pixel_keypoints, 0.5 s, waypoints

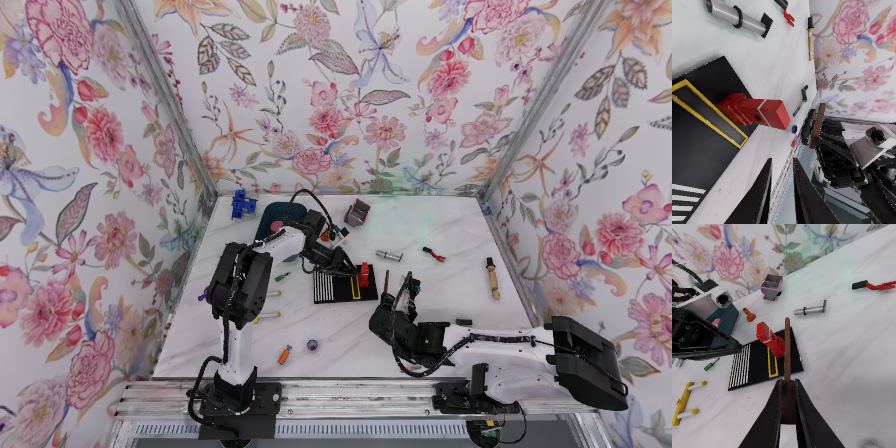R 141 207 810, -11 -38 92, 91 32 24, 13. L 46 145 864, 82 50 27, 46 -31 -83, 22. Camera 882, 1 -63 -77

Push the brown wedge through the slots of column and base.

R547679541535641548542642539 L470578559508597543501603549
